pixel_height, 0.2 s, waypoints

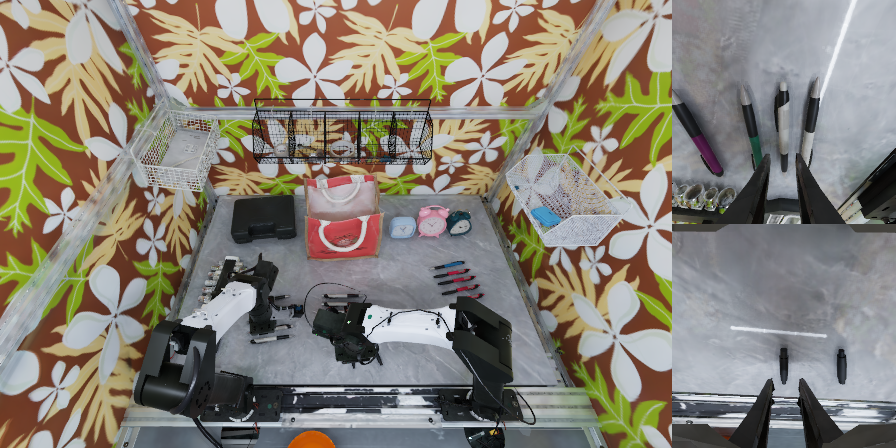R 48 863 221, 1 100 0, 99 -1 10, 27. L -203 864 303, 0 100 -1, 15 -1 -99, 22. Camera 901, 0 78 62, 100 0 0

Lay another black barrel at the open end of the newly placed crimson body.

R352357022500500500501 L268326037500500500501
